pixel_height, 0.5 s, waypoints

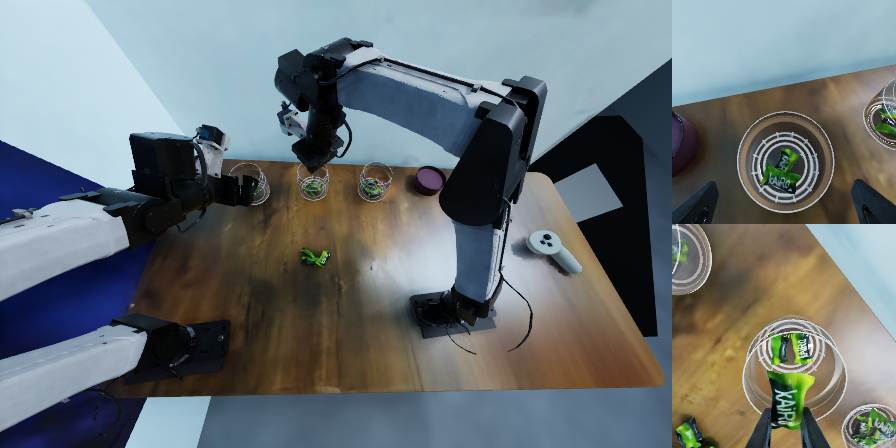R -31 402 353, -15 98 13, 68 1 73, 21. L -219 410 314, 16 64 75, 98 1 -22, 94. Camera 520, 5 90 43, 100 -6 0

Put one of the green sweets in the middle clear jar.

R314163121503503502482 L225180144486501503501
